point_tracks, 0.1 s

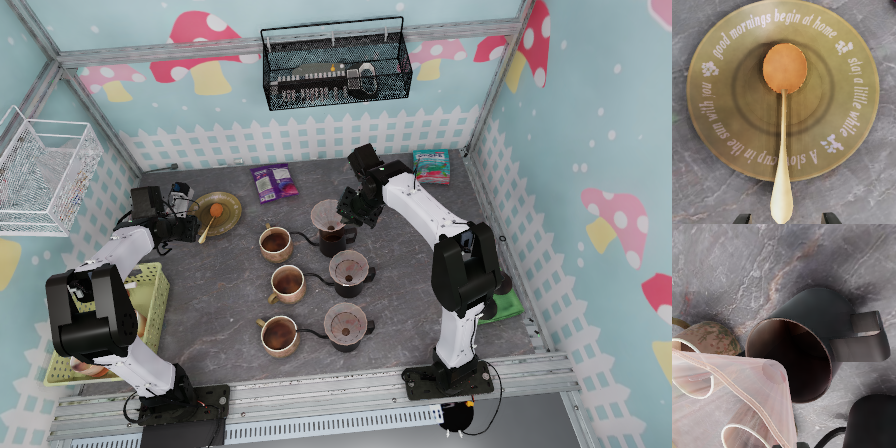R 24 -10 932, -40 36 84, 85 48 20, 6. L -395 2 995, 12 -8 99, 99 13 -11, 32. Camera 933, -2 -55 -84
0: (367.4, 200.7, 0.832)
1: (340.9, 217.7, 0.930)
2: (349.6, 222.7, 0.935)
10: (167.3, 228.7, 0.876)
11: (201.7, 226.0, 0.992)
12: (184.1, 223.6, 0.998)

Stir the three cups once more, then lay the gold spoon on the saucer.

0: (367.4, 200.7, 0.832)
1: (341.9, 218.2, 0.930)
2: (348.5, 222.0, 0.934)
10: (168.1, 230.4, 0.884)
11: (202.6, 228.0, 0.999)
12: (184.9, 225.3, 1.006)
